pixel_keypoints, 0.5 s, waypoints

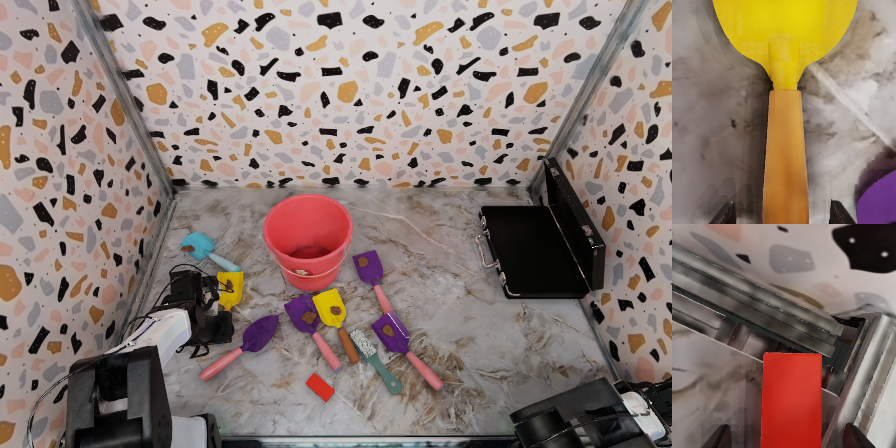R 588 403 781, 48 43 76, 44 64 -63, 59. L -273 253 898, 8 34 94, 99 -11 -4, 45. Camera 876, 0 -65 -76

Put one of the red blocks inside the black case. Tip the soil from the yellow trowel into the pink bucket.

R788790510776781491794809522 L366660510396665509378668508
